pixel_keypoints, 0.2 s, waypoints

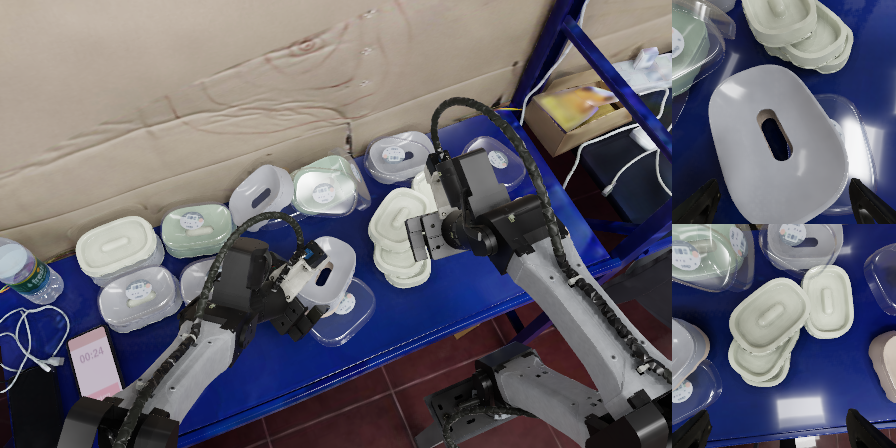R 164 8 841, -14 1 99, 96 -26 13, 92. L -51 108 893, 52 -7 85, 63 70 -33, 93. Camera 922, 0 -46 -89

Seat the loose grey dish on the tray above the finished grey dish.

R632508500569523500637494500 L425619508492639506449562509
